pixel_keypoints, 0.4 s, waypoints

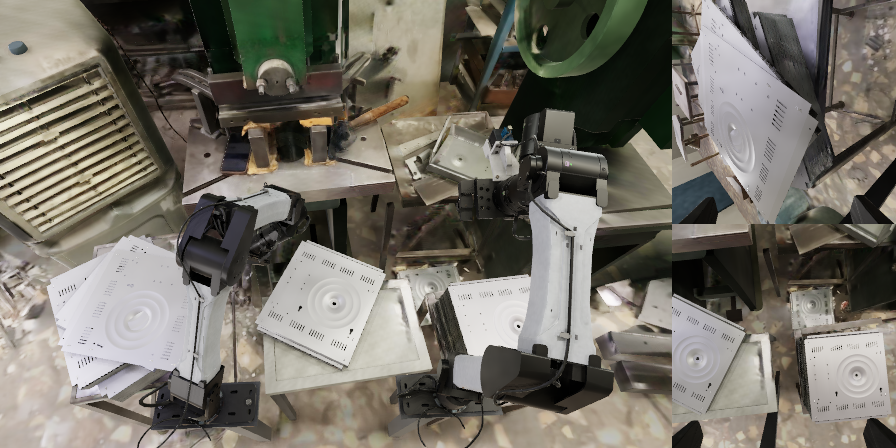R 276 -34 698, -3 10 99, 100 -3 3, 95. L -258 79 945, -76 39 51, 64 31 71, 77. Camera 880, 1 -54 -84

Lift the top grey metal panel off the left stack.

L439554589409581552388565551
